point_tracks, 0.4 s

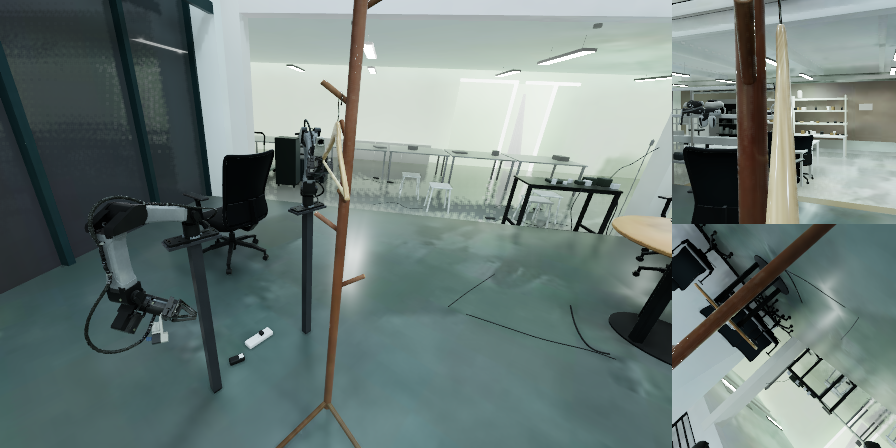R -498 319 999, 89 36 28, -43 43 79, 60. L -46 -237 1066, 21 -4 -98, -98 4 -21, 12. Camera 1417, 5 -92 -38
0: (156.4, 305.7, 0.966)
1: (193.4, 313.3, 0.968)
2: (192.7, 317.4, 1.031)
10: (318.9, 167.7, 1.184)
11: (319.4, 160.2, 1.063)
12: (327.9, 160.3, 1.070)

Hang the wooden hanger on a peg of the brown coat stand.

0: (156.4, 305.6, 0.965)
1: (193.4, 313.3, 0.967)
2: (192.7, 317.4, 1.031)
10: (318.8, 167.6, 1.183)
11: (315.7, 160.1, 1.059)
12: (331.7, 160.3, 1.072)
